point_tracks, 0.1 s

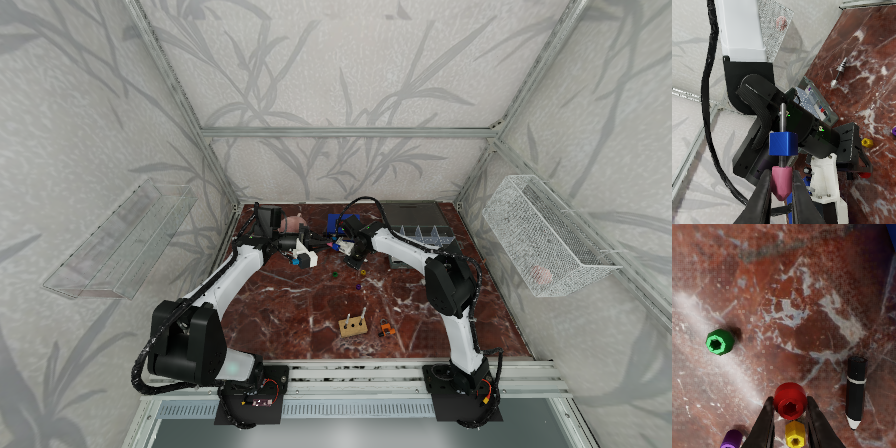R 59 153 843, -21 51 83, 51 -67 54, 20. L -26 60 652, 98 7 21, -15 91 38, 13. Camera 798, -1 -63 -77
0: (360.2, 250.5, 0.743)
1: (348.4, 266.8, 0.832)
2: (353.2, 259.0, 0.854)
10: (287.3, 241.4, 0.627)
11: (326.7, 248.3, 0.658)
12: (328.1, 238.7, 0.646)

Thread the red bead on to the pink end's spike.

0: (381.9, 249.3, 0.659)
1: (358.3, 257.5, 0.753)
2: (360.9, 253.4, 0.764)
10: (287.3, 241.4, 0.627)
11: (327.0, 246.4, 0.656)
12: (327.9, 240.7, 0.648)
